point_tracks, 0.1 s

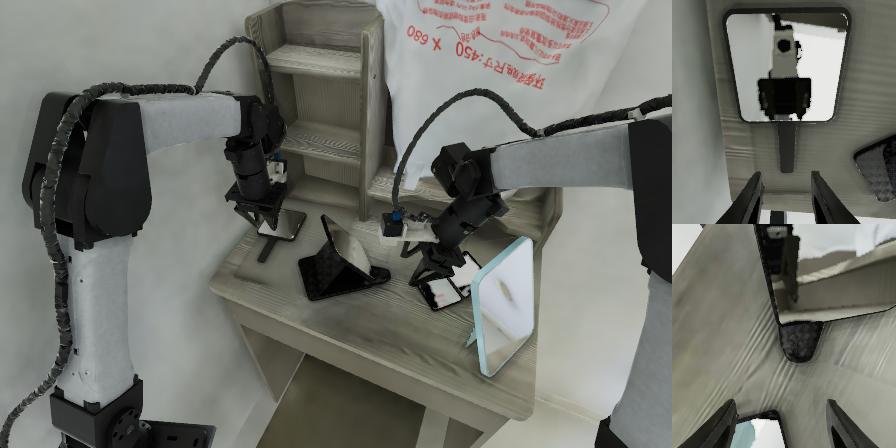R 137 78 631, -48 66 58, -9 -69 72, 63. L -144 -1 702, 4 70 71, 96 17 -23, 36. Camera 555, -4 -71 -71
0: (455.9, 223.6, 0.562)
1: (416.8, 285.6, 0.601)
2: (405.8, 250.0, 0.661)
10: (252.4, 176.2, 0.616)
11: (277.8, 225.7, 0.696)
12: (252.6, 220.9, 0.709)

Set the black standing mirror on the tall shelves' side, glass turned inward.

0: (451.5, 219.9, 0.570)
1: (405.1, 277.3, 0.604)
2: (395.6, 243.1, 0.661)
10: (252.4, 176.2, 0.617)
11: (277.9, 225.8, 0.696)
12: (252.6, 221.0, 0.709)
